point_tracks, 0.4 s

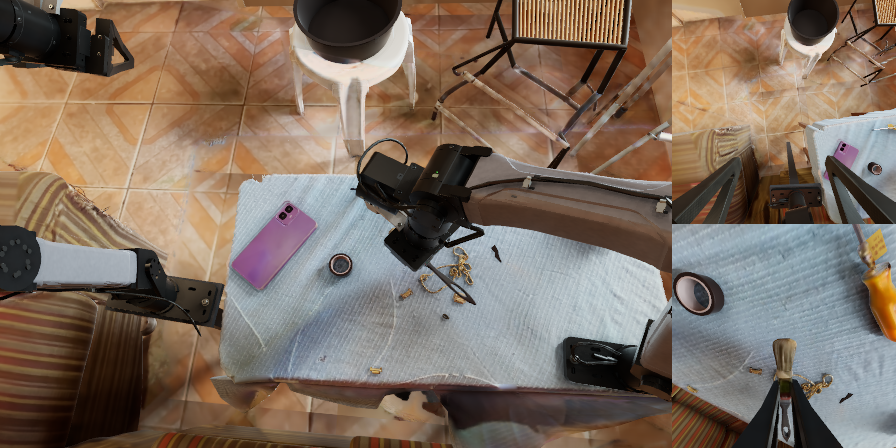R 132 42 669, 4 35 93, 71 -67 22, 13. L -338 -235 566, 18 -11 98, 98 15 -16, 92. Camera 715, -9 -36 -93
0: (427.0, 224.0, 0.557)
1: (408.3, 256.3, 0.666)
2: (421.6, 242.8, 0.673)
10: (14.5, 25.1, 0.448)
11: (131.8, 60.6, 0.557)
12: (61.7, 53.8, 0.574)

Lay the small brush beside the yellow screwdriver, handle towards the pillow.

0: (397.1, 189.5, 0.584)
1: (390.5, 225.7, 0.692)
2: (396.3, 216.5, 0.697)
10: (14.4, 25.2, 0.448)
11: (131.8, 60.6, 0.557)
12: (61.7, 53.8, 0.574)
